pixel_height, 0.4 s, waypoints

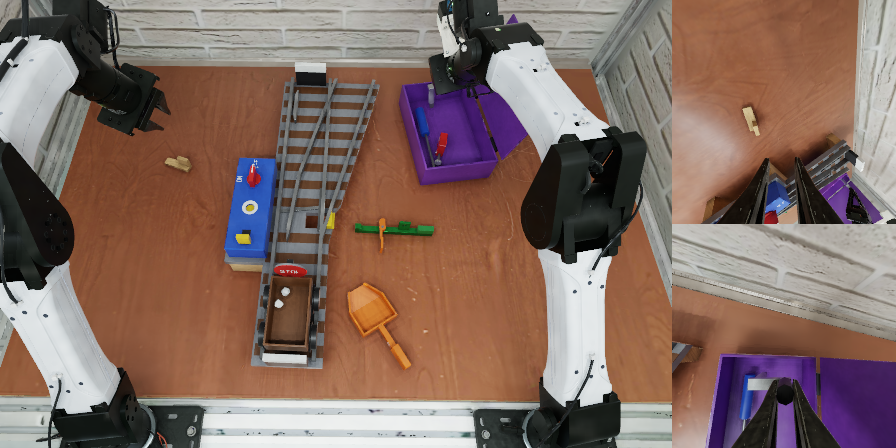R 220 613 618, 3 79 61, 97 -18 19, 15. L -305 595 498, 22 93 31, 40 -38 83, 25. Camera 716, 0 90 44, 100 0 0

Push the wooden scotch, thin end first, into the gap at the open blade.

R456073108503504497485 L172138088480498491501
